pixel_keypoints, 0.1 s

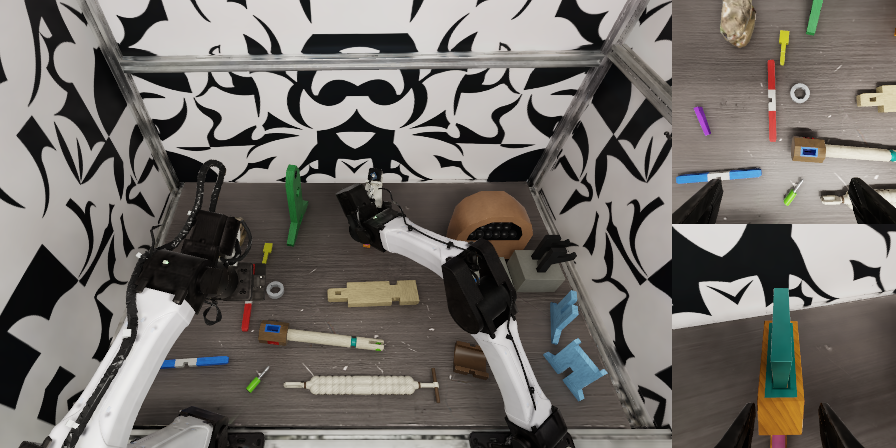R 102 -49 1021, 23 -32 92, 97 16 -19, 44. L -196 116 748, 1 19 98, 100 0 -1, 90. Camera 882, 0 -63 -78

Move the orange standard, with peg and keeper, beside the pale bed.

R532488498527464496548469499 L381584500429588500370588500
